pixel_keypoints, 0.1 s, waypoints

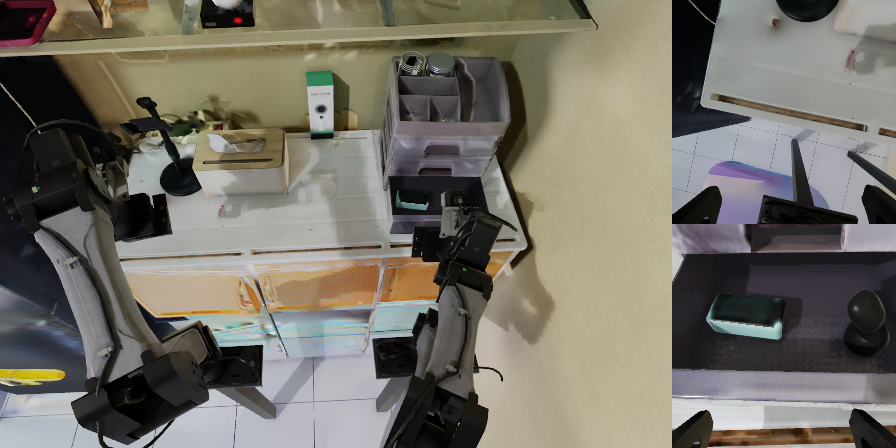R 222 14 850, -4 -37 93, 100 0 5, 91. L -342 7 671, -11 15 98, 96 -23 14, 92. Camera 779, 0 -52 -85

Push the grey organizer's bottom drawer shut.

R617528522578485514630485508 L271488499338494500268517499
